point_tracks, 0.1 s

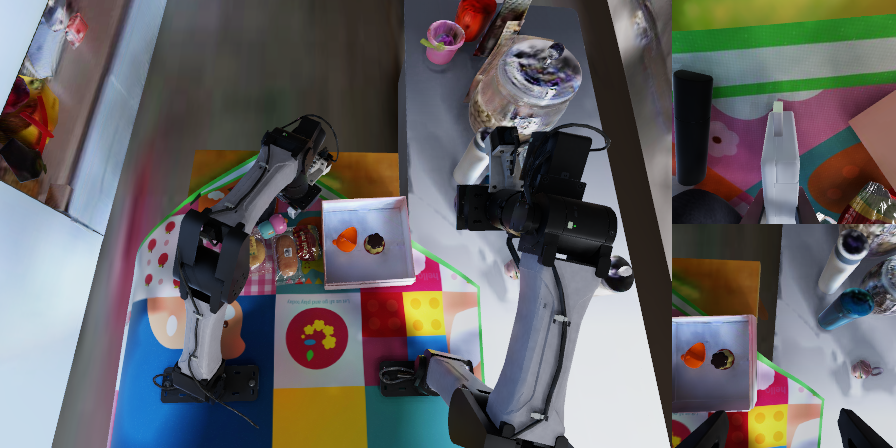R 238 -37 638, -2 -17 99, 100 -2 2, 71. L -90 -50 915, -2 34 94, 78 59 -19, 15. Camera 889, 1 -33 -94
0: (515.3, 211.8, 0.519)
1: (453.1, 202.4, 0.637)
2: (508.1, 201.1, 0.638)
10: (293.8, 180.1, 0.802)
11: (303.5, 207.1, 0.911)
12: (292.1, 198.4, 0.918)

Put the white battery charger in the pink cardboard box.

0: (515.5, 212.1, 0.519)
1: (453.1, 202.4, 0.636)
2: (508.3, 201.1, 0.638)
10: (294.0, 179.9, 0.798)
11: (301.3, 205.1, 0.909)
12: (294.8, 200.2, 0.913)
